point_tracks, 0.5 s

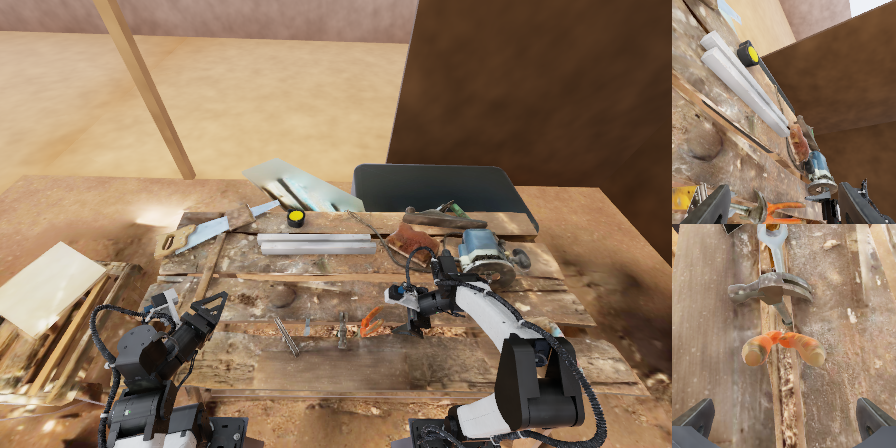R 169 258 787, -70 44 57, 9 -73 67, 94. L -276 188 656, 37 -53 76, 45 -62 -64, 68. Camera 869, 3 -65 -76
0: (433.0, 302.8, 0.719)
1: (396.5, 334.5, 0.749)
2: (394.2, 296.3, 0.826)
10: (179.1, 347.4, 0.564)
11: (223.1, 294.9, 0.627)
12: (216.5, 311.1, 0.684)

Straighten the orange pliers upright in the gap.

0: (432.3, 303.6, 0.719)
1: (394.3, 334.9, 0.743)
2: (391.9, 296.6, 0.821)
10: (179.1, 347.4, 0.564)
11: (223.2, 294.9, 0.627)
12: (216.5, 311.1, 0.685)
